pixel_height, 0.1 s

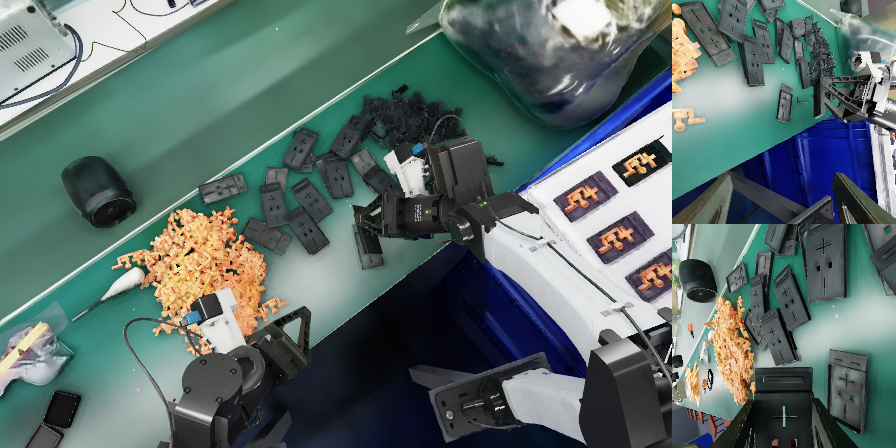R 53 679 204, -73 67 13, 68 72 12, 40. L -69 620 34, 40 59 70, 63 -73 26, 73. Camera 779, 0 96 28, 100 0 0

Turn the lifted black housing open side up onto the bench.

R365227132484502538489 L304323154505474473501
